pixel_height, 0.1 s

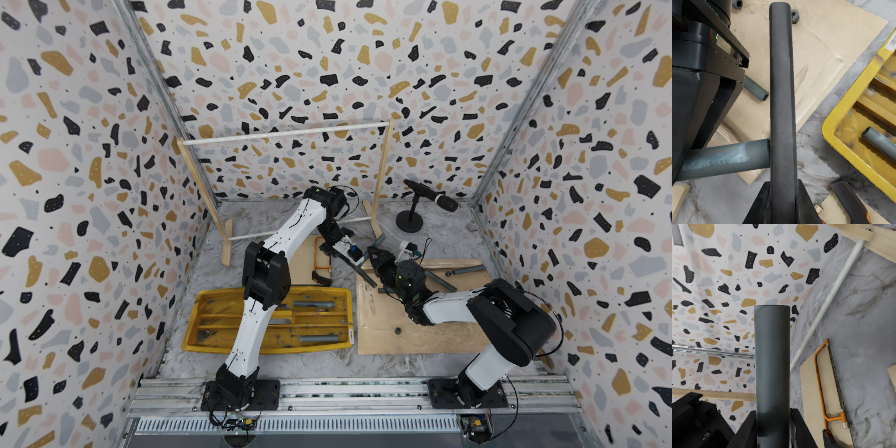R 125 734 497, -47 16 87, 30 95 -1, 19. L 51 735 464, 48 83 -29, -74 21 -63, 14. Camera 894, 1 77 64, 100 -1 0

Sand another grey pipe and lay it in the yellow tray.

R374247171503504501481 L348261157499500502486
